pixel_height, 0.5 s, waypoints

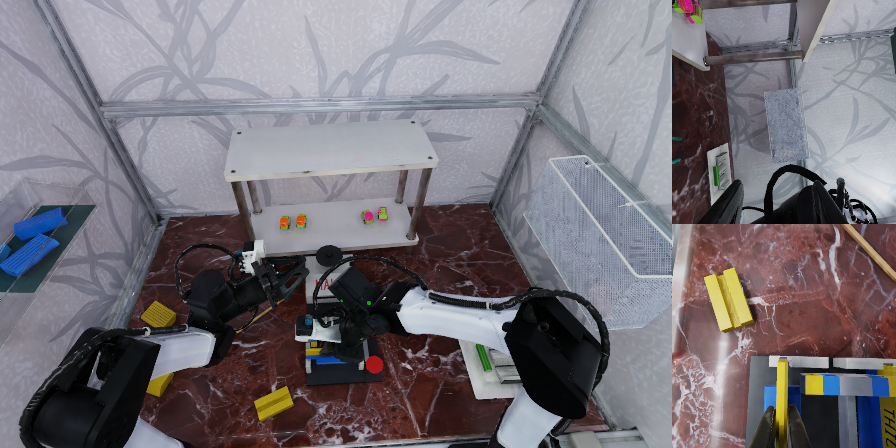R -25 732 327, -57 82 -3, -7 -1 100, 6. L -75 587 443, 85 -8 52, -3 -99 -11, 46. Camera 828, 0 72 70, 100 0 0

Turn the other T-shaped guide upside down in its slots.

R327350095500500500494 L301267242500500500501
